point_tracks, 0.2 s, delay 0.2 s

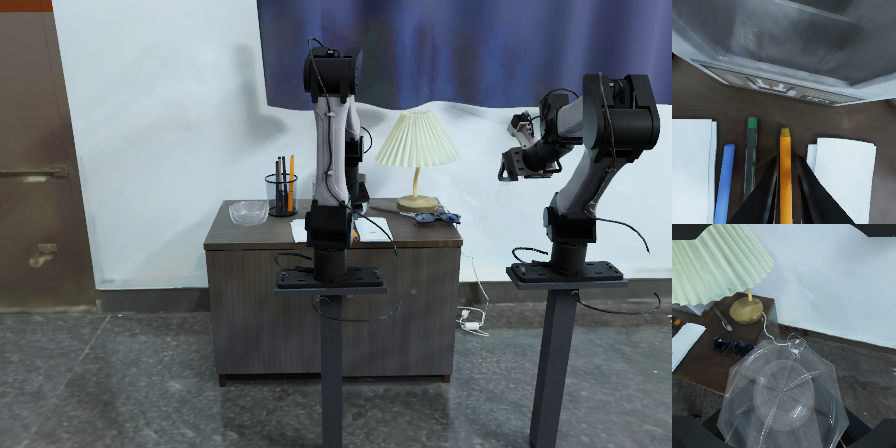R 412 -115 1376, -24 29 93, 96 -10 28, 60. L 26 -12 1465, 2 67 74, 98 -17 13, 21. Camera 691, -1 -94 -35
0: (542.5, 154.2, 1.265)
1: (498.3, 175.9, 1.365)
2: (528.2, 173.4, 1.387)
10: (346.5, 184.2, 1.376)
11: (354.6, 217.7, 1.468)
12: (338.6, 220.5, 1.463)

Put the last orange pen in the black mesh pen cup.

0: (542.4, 154.1, 1.265)
1: (500.3, 175.8, 1.366)
2: (526.1, 173.6, 1.386)
10: (346.2, 187.7, 1.373)
11: (351.1, 222.2, 1.462)
12: (341.9, 223.7, 1.459)
